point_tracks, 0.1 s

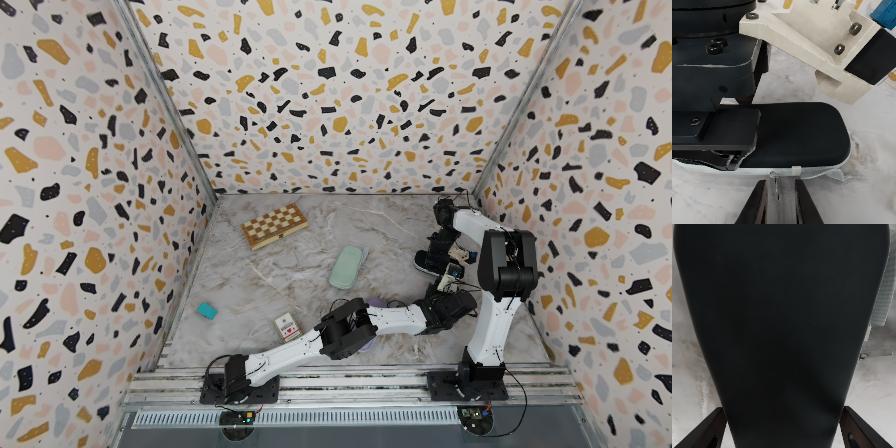R 342 127 980, -4 63 77, -37 71 -60, 77. L 358 185 920, 35 -45 82, 93 27 -25, 18. Camera 870, 1 -64 -77
0: (444.6, 239.9, 0.888)
1: (435.0, 249.5, 1.009)
2: (430.7, 271.1, 0.951)
10: (443.0, 304.9, 0.821)
11: (450.0, 281.8, 0.915)
12: (438.1, 278.1, 0.925)

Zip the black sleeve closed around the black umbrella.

0: (445.0, 241.1, 0.888)
1: (435.1, 255.5, 0.997)
2: (432.7, 268.0, 0.962)
10: (440.1, 306.6, 0.838)
11: (446.8, 284.8, 0.934)
12: (435.5, 280.9, 0.943)
